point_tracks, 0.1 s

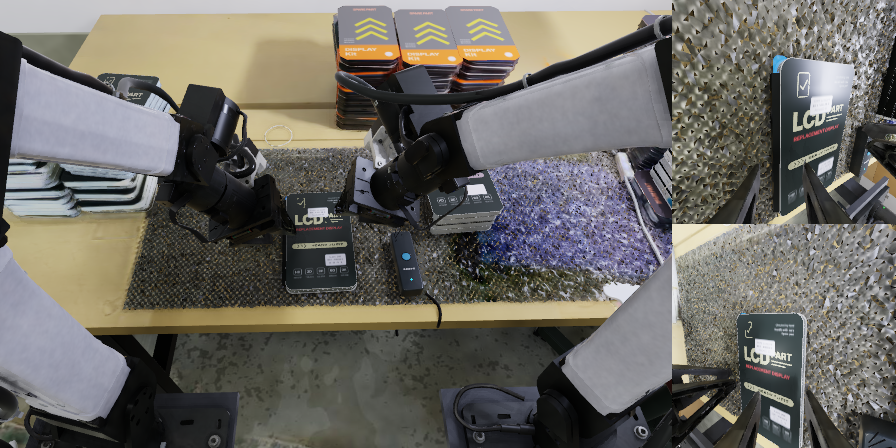R 23 -17 632, -48 29 83, 87 25 42, 36. L -83 13 633, 48 37 80, 87 -33 -36, 35. Camera 547, 0 -60 -80
0: (403.2, 180.5, 0.533)
1: (335.1, 206.8, 0.620)
2: (368.6, 216.9, 0.644)
10: (221.0, 198.3, 0.537)
11: (294.3, 226.6, 0.623)
12: (262.8, 239.2, 0.643)

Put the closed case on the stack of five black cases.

0: (403.8, 197.6, 0.548)
1: (339.1, 226.2, 0.635)
2: (371.9, 235.0, 0.657)
10: (224.9, 203.3, 0.543)
11: (296.8, 231.2, 0.629)
12: (265.7, 243.4, 0.648)
